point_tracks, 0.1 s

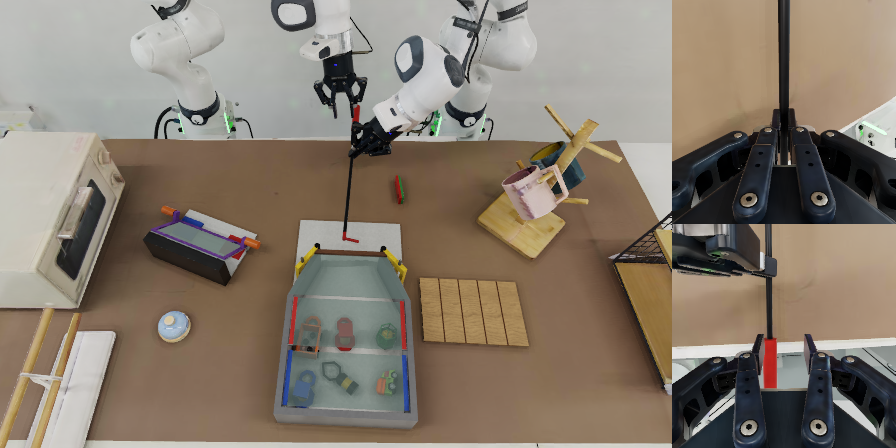R 21 -295 1139, 12 75 65, -99 2 17, 40. L 47 -189 1139, -59 39 70, -80 -41 -44, 8. Camera 886, 1 -58 -82
0: (338.6, 68.8, 1.061)
1: (355.3, 112.4, 1.134)
2: (332.9, 113.9, 1.144)
10: (384.0, 128.5, 1.055)
11: (349.6, 150.5, 1.133)
12: (357.9, 155.7, 1.145)

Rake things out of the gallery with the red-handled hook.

0: (343.4, 69.2, 1.060)
1: (359.3, 113.0, 1.133)
2: (337.0, 114.2, 1.143)
10: (381.4, 130.6, 1.056)
11: (348.5, 152.9, 1.137)
12: (354.4, 156.6, 1.146)
